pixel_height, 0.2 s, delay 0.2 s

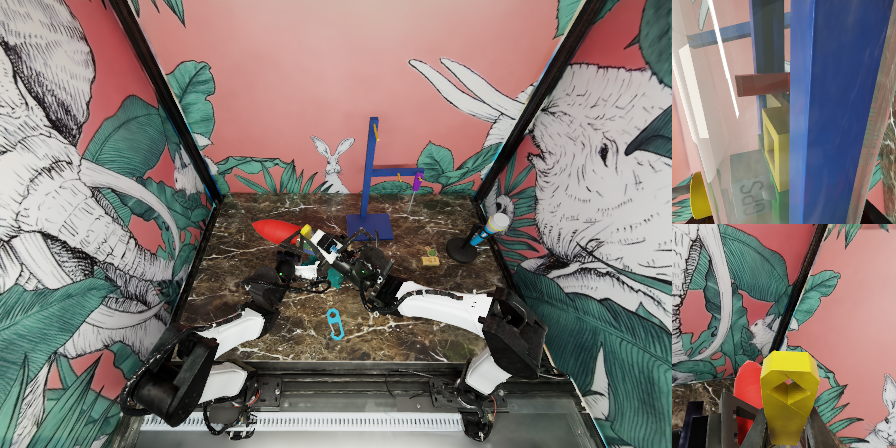R -68 557 408, -78 -15 61, 62 -35 70, 23. L -110 658 464, 32 -7 94, -14 98 12, 71. Camera 886, 0 78 62, 100 0 0

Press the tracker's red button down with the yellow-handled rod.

R310236321500499500477 L299240228500500500459
